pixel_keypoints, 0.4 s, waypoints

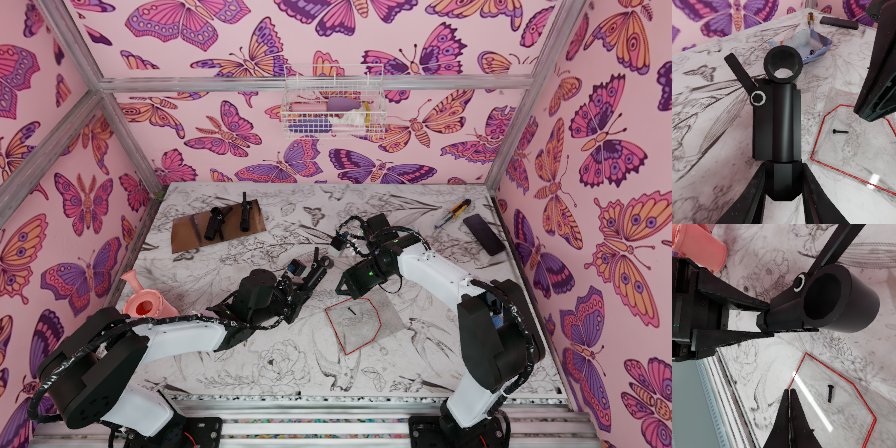R 10 161 856, -64 48 60, 57 -23 79, 0. L -80 168 885, 59 -14 79, 72 54 -44, 30. Camera 884, -1 -62 -78

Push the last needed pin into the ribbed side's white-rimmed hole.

R544577494507610491511606492 L433622500471602508466595493
